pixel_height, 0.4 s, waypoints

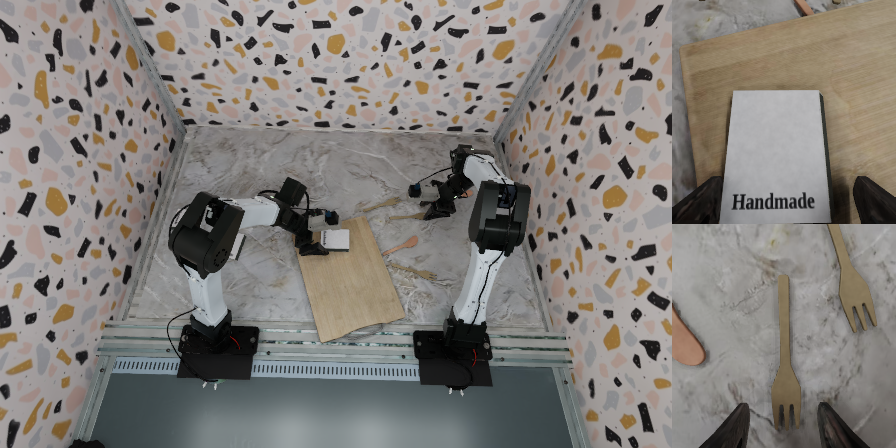R 294 923 582, -42 91 -3, -7 1 100, 49. L -16 928 481, 69 72 -4, -2 -4 -100, 84. Camera 960, 1 87 50, 100 -2 0

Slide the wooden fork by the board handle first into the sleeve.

R423214017499498499501 L325230083474474493459
